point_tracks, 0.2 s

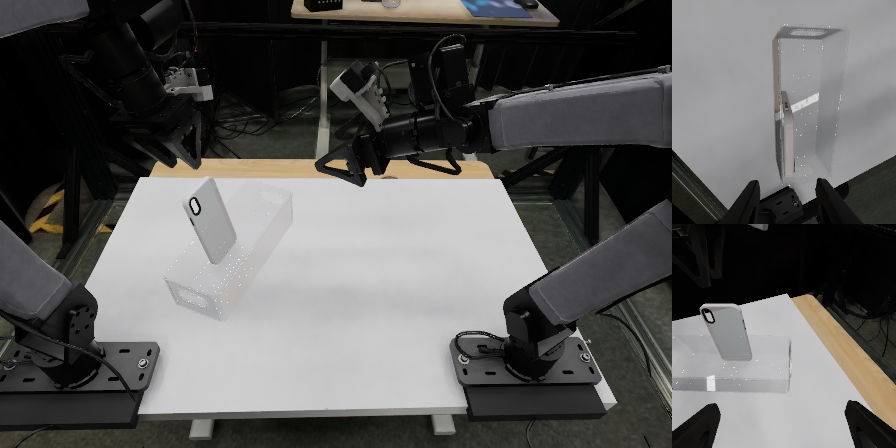R -4 -119 632, -87 7 49, 33 -65 69, 91. L -228 -97 597, 21 67 71, 92 12 -39, 43. Camera 556, 3 -71 -70
0: (406.4, 134.5, 0.573)
1: (320.7, 167.5, 0.593)
2: (344.6, 130.8, 0.670)
10: (136.4, 84.9, 0.511)
11: (198.7, 160.1, 0.585)
12: (166.4, 157.9, 0.609)

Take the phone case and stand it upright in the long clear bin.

10: (136.0, 84.8, 0.510)
11: (199.1, 160.4, 0.582)
12: (166.1, 158.4, 0.607)
